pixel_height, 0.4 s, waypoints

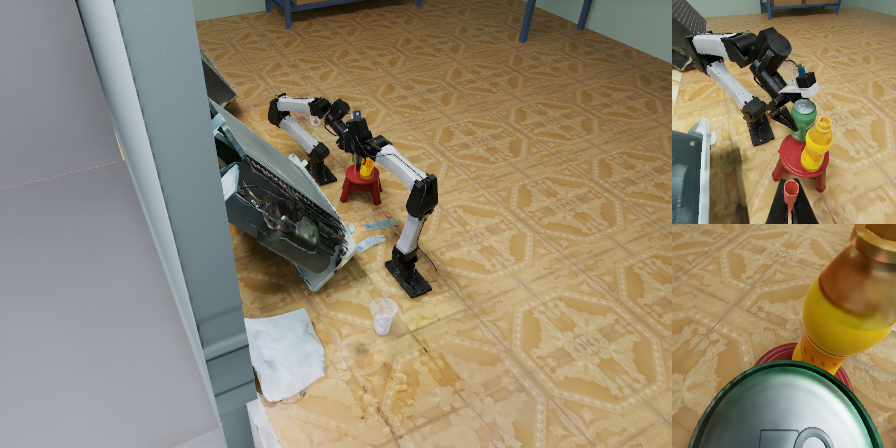R 101 1242 1992, 67 59 -46, -57 0 -82, 66. L 76 1055 1764, -9 37 92, 99 -1 10, 5. Camera 1460, 0 64 77, 100 0 0

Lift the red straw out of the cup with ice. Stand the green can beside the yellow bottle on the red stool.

R359148222499500499495 L356138411501501500495
